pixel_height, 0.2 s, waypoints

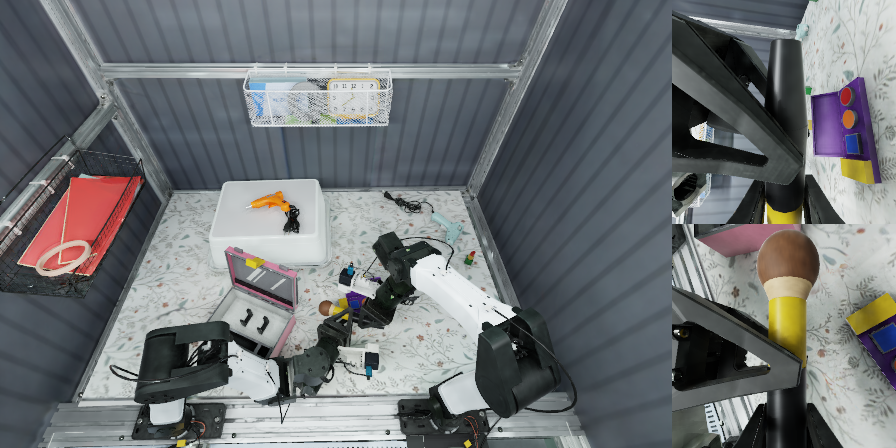R 64 743 318, -49 85 -18, 36 39 85, 24. L 26 748 328, 50 12 86, 3 99 -15, 24. Camera 867, -1 77 64, 100 1 0

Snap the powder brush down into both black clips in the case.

R364320123500500500515 L348316119500500501476
